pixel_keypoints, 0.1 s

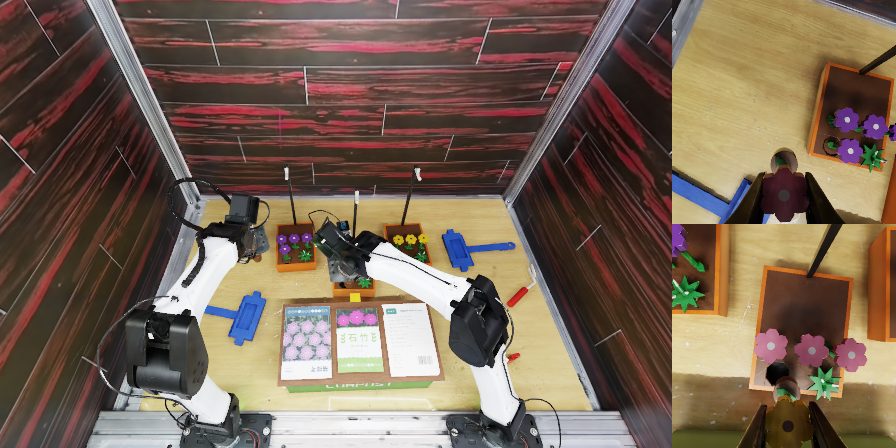R 31 121 901, -1 21 98, 99 -13 4, 31. L -228 56 906, -12 12 99, 95 -27 15, 30. Camera 914, 0 -63 -78

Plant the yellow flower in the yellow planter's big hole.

R519556465507561470521557471 L418537487431538487418544489
